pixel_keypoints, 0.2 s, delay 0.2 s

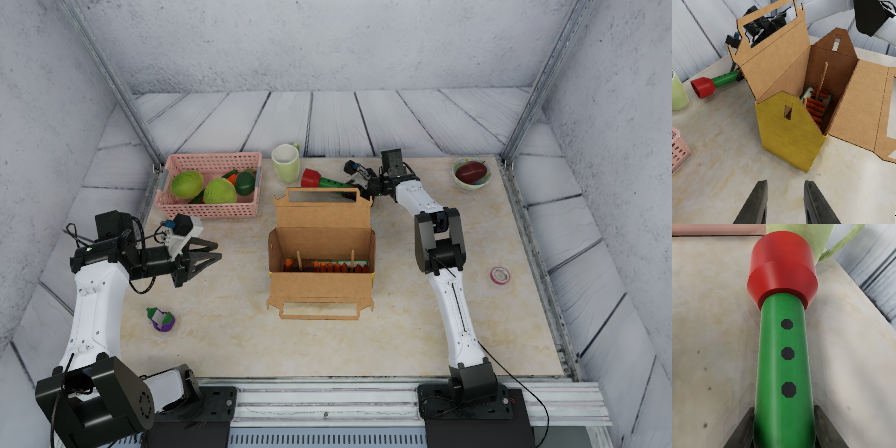R 35 -105 1187, -79 3 61, 29 -86 43, 34. L -258 59 809, 81 -12 57, 47 71 -52, 26. Camera 950, -2 -55 -83

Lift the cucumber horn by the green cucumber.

R546432467511442475512434463 L318557500382552502376532498
